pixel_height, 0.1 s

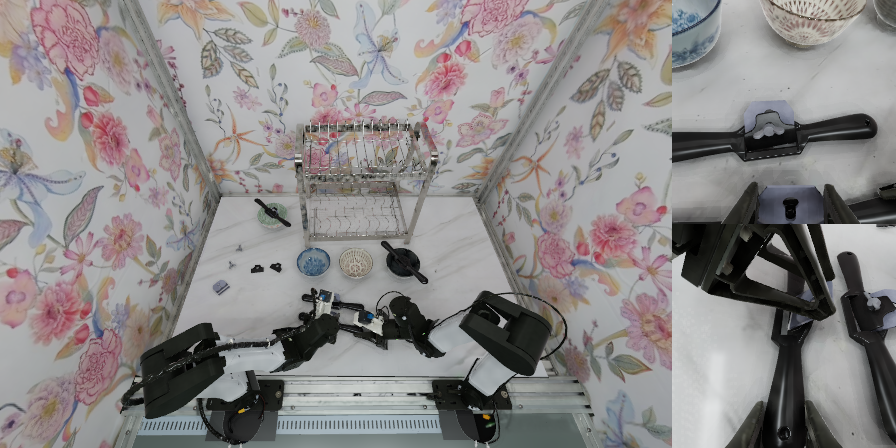R 74 874 283, -84 52 14, 15 -3 99, 26. L -10 848 321, 36 61 71, 93 -13 -35, 43. Camera 887, 1 78 63, 100 -1 0

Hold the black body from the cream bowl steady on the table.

R358330013500500500474 L330317032498502501488
